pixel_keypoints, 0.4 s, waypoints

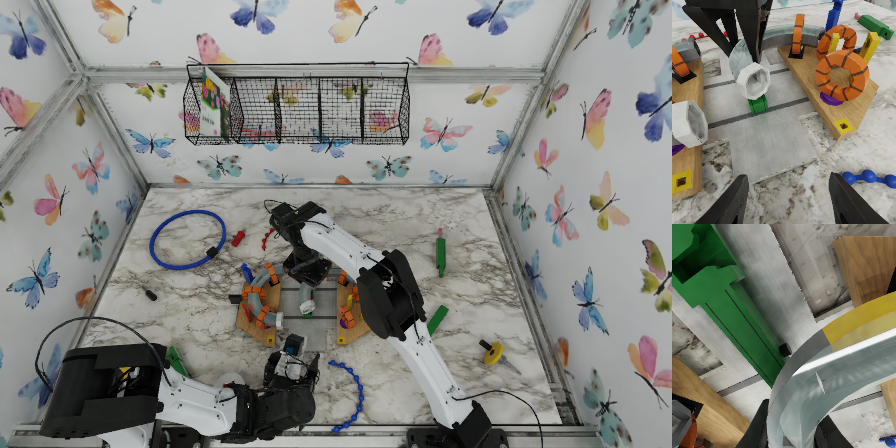R -68 150 942, -1 65 76, 87 38 -31, 29. L -73 292 826, 31 -38 87, 94 27 -22, 60. Camera 883, 0 -63 -78

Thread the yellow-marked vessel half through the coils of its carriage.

R474542507473580504479586511 L443759500485706499450685501
